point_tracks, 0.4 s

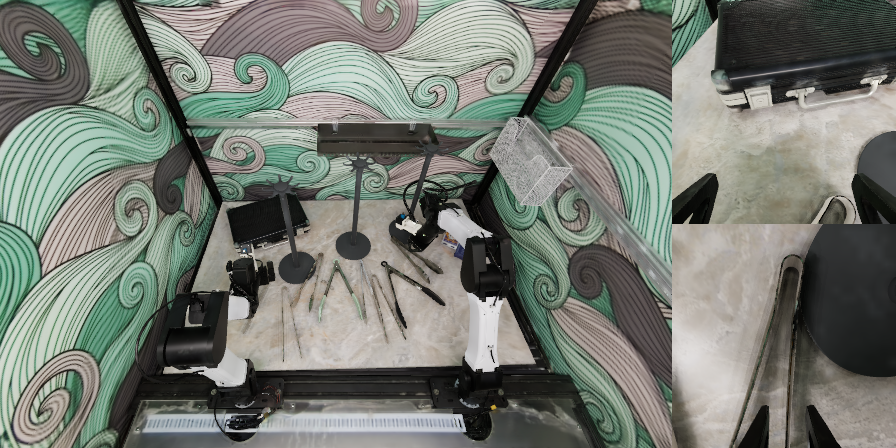R 292 88 1029, -18 51 84, 71 -53 47, 25. L -285 146 955, -16 -32 93, 98 -13 12, 94. Camera 887, 0 -65 -76
0: (427.9, 232.0, 0.928)
1: (409.8, 250.8, 1.018)
2: (416.6, 244.0, 1.039)
10: (250.1, 283.5, 0.843)
11: (271.1, 263.2, 0.962)
12: (238.0, 268.1, 0.948)

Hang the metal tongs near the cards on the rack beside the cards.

0: (426.5, 235.9, 0.945)
1: (409.5, 254.2, 1.036)
2: (416.3, 247.7, 1.056)
